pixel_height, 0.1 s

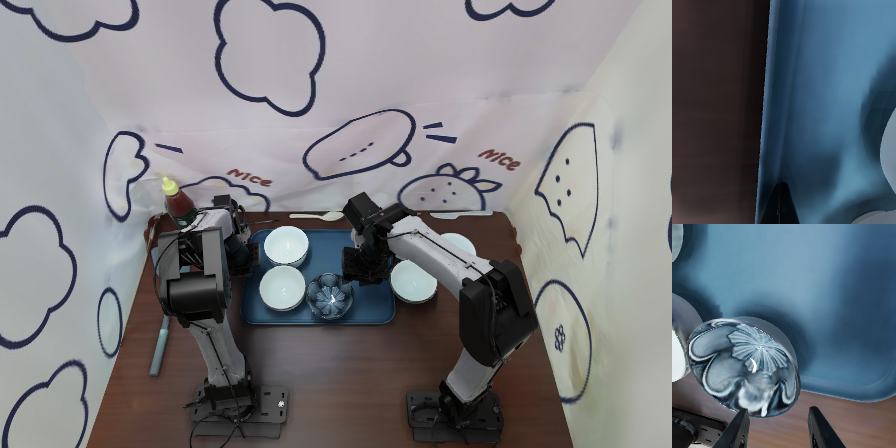R 60 813 407, -27 96 -3, 96 27 0, 40. L -201 909 474, 18 98 1, 98 -18 12, 0. Camera 925, 2 82 57, 100 -2 0

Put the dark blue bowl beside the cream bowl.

R352280102501503497499 L250275007500499504500
